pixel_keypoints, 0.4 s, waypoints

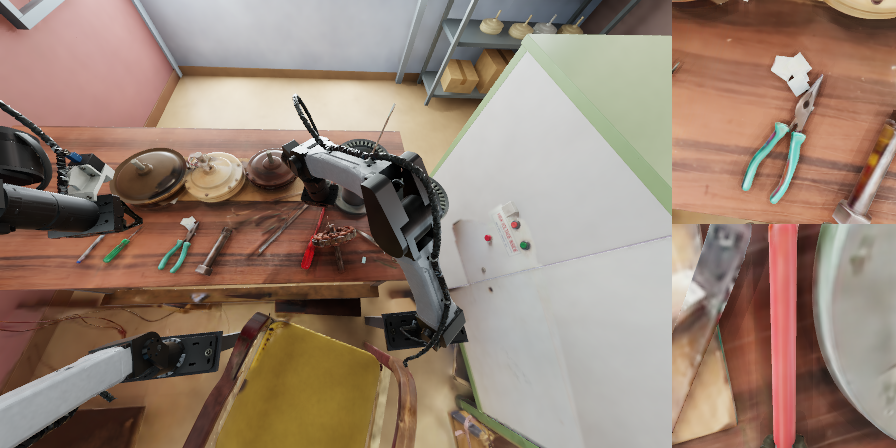R -37 -63 658, 12 31 94, 97 17 -18, 8. L -442 -5 426, -10 11 99, 98 -15 12, 29. Camera 588, 5 -42 -91

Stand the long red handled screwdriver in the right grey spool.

R476439465484466470489468471 L223483500309494501280499499
